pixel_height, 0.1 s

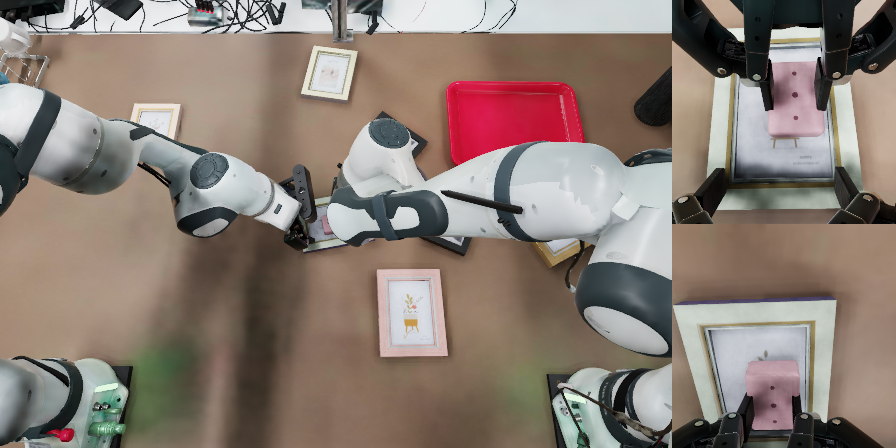R -25 931 374, -27 96 -5, 18 0 -98, 35. L -90 954 377, 42 91 8, 18 0 -98, 89. Camera 973, -2 93 37, 100 3 0

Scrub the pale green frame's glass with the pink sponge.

R336221038500500500465 L308226011499500501500
